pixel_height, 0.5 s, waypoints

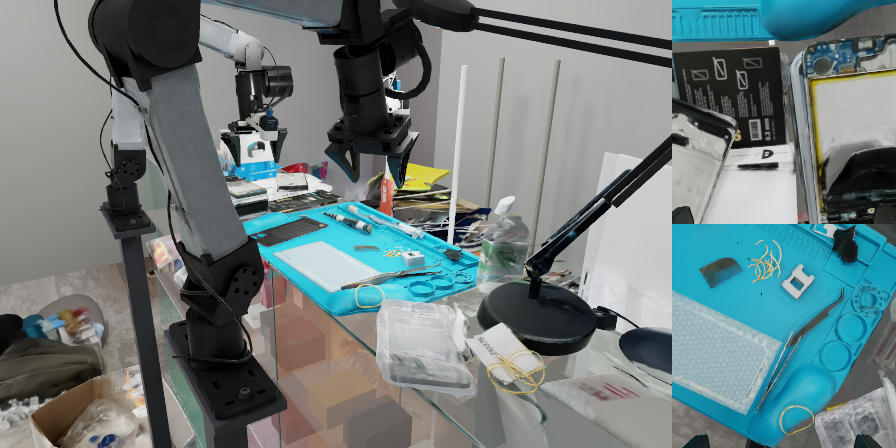R 61 193 726, 19 93 30, 87 -2 -49, 70. L -183 264 1153, 9 97 -21, -86 -3 -50, 92. Camera 371, 0 34 94, 100 0 0

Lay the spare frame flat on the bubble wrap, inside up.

R362195135495462503489 L267158106508520502501
